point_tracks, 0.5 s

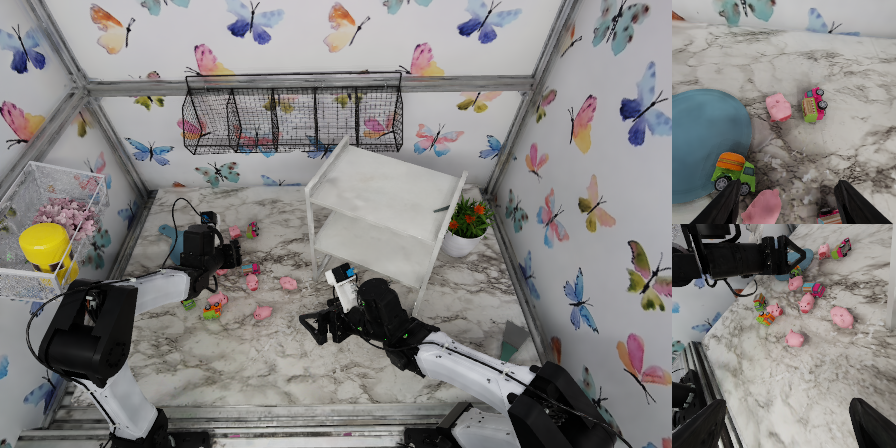R -37 190 800, -79 -3 61, 60 -17 78, 88. L -300 62 992, 4 -24 97, 100 -7 -6, 66. Camera 893, 0 -63 -77
0: (365.4, 322.2, 0.727)
1: (302.2, 320.8, 0.758)
2: (334.1, 302.9, 0.842)
10: (208.3, 262.1, 0.876)
11: (240.6, 246.1, 0.990)
12: (209.5, 248.2, 0.995)

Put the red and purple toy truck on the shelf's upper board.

10: (225.3, 241.2, 0.914)
11: (252.7, 236.6, 1.032)
12: (227.3, 239.7, 1.036)
